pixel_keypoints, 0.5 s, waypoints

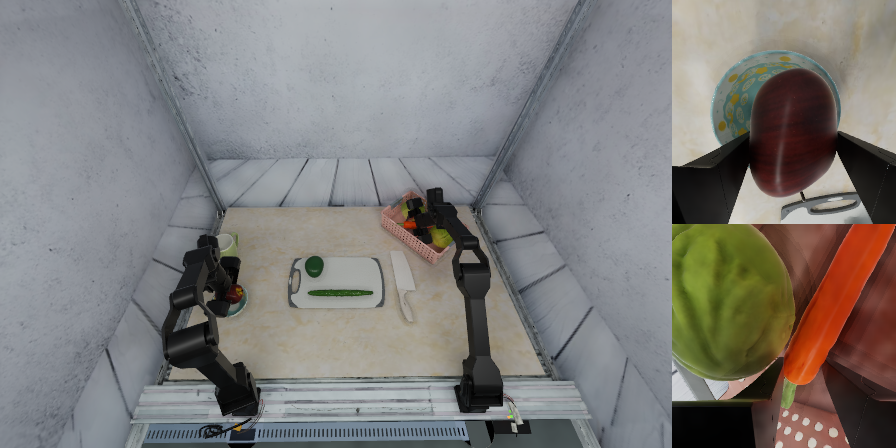R 306 1 1149, -31 15 94, 24 97 -7, 29. L -341 227 894, 0 57 82, 4 -82 57, 64. Camera 902, -1 -66 -76

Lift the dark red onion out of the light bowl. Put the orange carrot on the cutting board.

R605483443585486450585499447 L385564473401572473396605478
